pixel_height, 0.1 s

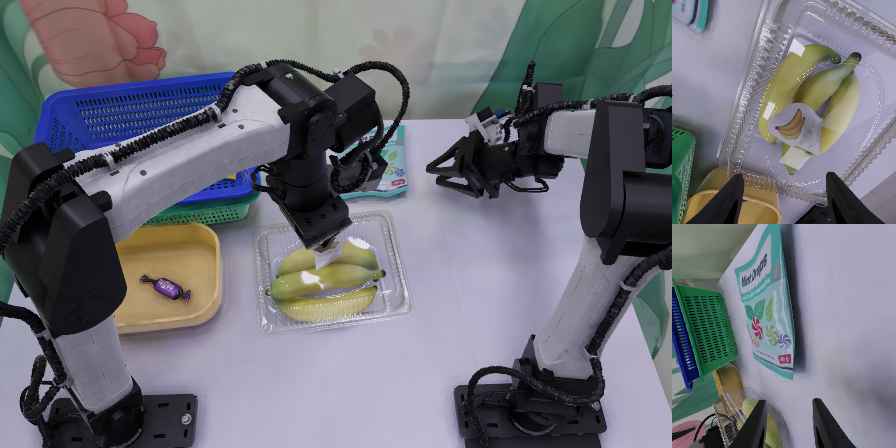R 171 709 508, -77 60 23, 58 80 -13, 32. L -34 624 353, 3 100 -1, 53 -2 -84, 60. Camera 768, 0 87 50, 100 0 0

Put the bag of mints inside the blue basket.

R435181051497497509499 L322230133502498499501
